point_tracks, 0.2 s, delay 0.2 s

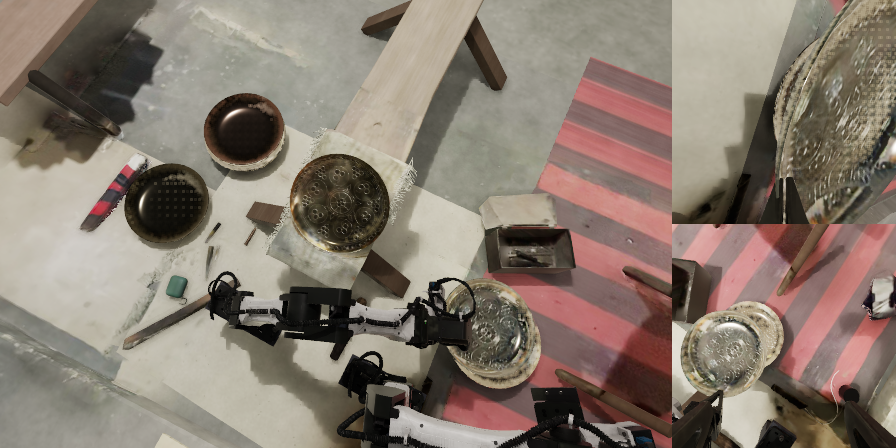R 397 350 677, 49 18 85, 11 96 -26, 94. L 282 274 1019, 48 23 84, 87 -8 -48, 3. Camera 1218, 0 -27 -96
0: (564.3, 445.5, 0.575)
1: (554.8, 389.3, 0.692)
2: (572.0, 460.7, 0.662)
10: (430.4, 328.2, 0.918)
11: (447.5, 328.6, 1.013)
12: (438.8, 328.2, 1.024)

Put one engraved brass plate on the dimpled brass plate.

0: (564.2, 445.3, 0.575)
1: (554.9, 389.1, 0.692)
2: (571.9, 460.5, 0.662)
10: (440.8, 334.3, 0.941)
11: (460.0, 334.4, 1.031)
12: (452.5, 333.8, 1.043)
